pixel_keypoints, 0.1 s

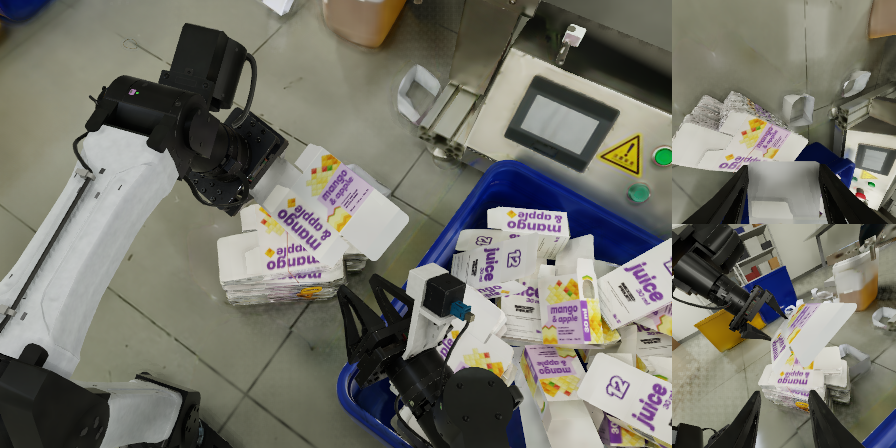R 29 74 611, -52 -72 46, 79 -20 58, 44. L -94 -64 696, 28 12 95, 61 -79 -8, 63. Camera 802, 0 -46 -89

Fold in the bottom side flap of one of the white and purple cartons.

R582724500505585486530591508 L380391500445388500408462500
